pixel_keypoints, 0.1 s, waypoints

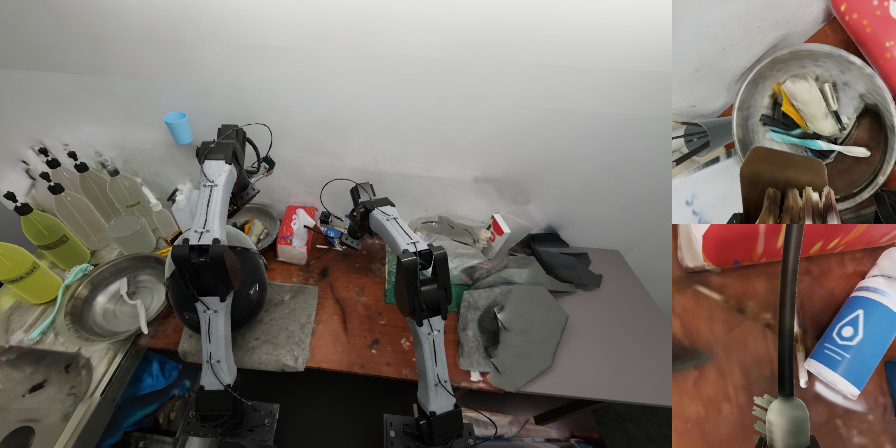R 24 55 959, -39 38 84, 30 -81 51, 17. L -268 -84 867, -12 26 96, 68 72 -11, 40. Camera 837, 3 -68 -73

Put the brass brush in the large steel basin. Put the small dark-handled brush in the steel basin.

R512490441493511454495503444 L380417434393442450388434443
